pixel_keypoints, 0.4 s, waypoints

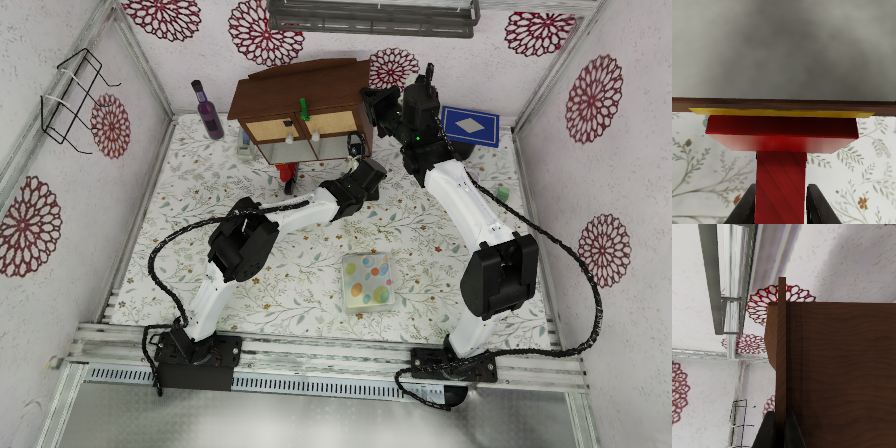R 65 -286 808, -53 -66 53, 25 47 85, 6. L 77 -120 1023, 22 -35 91, 97 -3 -24, 30. Camera 935, 1 -46 -89

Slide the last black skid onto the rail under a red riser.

R563349500528302504530313497 L519453501538434499515436503
